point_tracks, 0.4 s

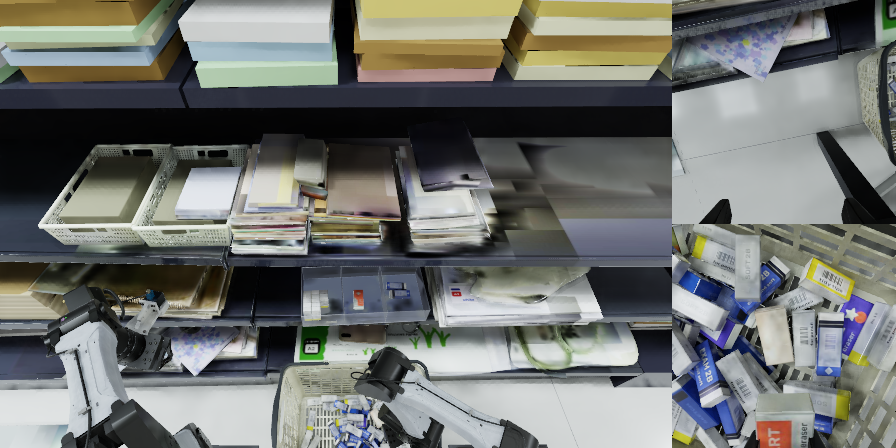R 170 612 1063, -21 41 89, 91 -24 32, 24. L -392 281 756, 5 48 88, 98 13 -13, 63. Camera 882, 0 -65 -76
0: (407.3, 430.2, 0.957)
1: (385.6, 428.8, 1.056)
2: (398.2, 422.5, 1.071)
10: (121.8, 344.7, 0.651)
11: (172.3, 357.7, 0.751)
12: (137.3, 350.9, 0.762)

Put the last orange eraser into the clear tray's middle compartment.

0: (406.8, 429.5, 0.945)
1: (385.5, 426.3, 1.047)
2: (395.4, 421.7, 1.058)
10: (121.9, 344.8, 0.651)
11: (172.0, 357.8, 0.751)
12: (137.5, 351.1, 0.761)
